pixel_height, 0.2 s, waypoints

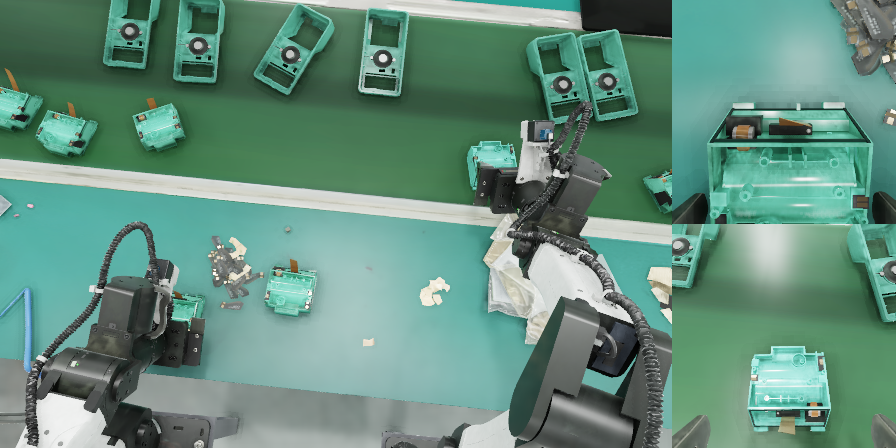R 293 774 371, -4 59 81, 100 1 4, 93. L -247 831 123, 5 92 38, 99 0 -14, 93. Camera 865, 1 94 33, 100 -1 0

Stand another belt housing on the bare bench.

R510167091500500500501 L164308077514499497501
